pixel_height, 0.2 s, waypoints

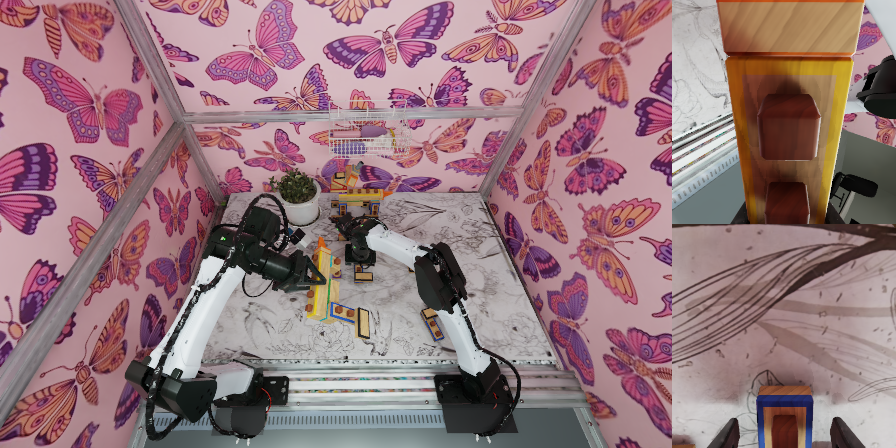R 69 883 519, 0 98 20, 100 1 -4, 52. L -53 604 300, 78 62 -5, 62 -79 -4, 31. Camera 908, -1 79 62, 100 2 0

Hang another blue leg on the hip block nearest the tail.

R359263018499499500501 L317283304500500500469
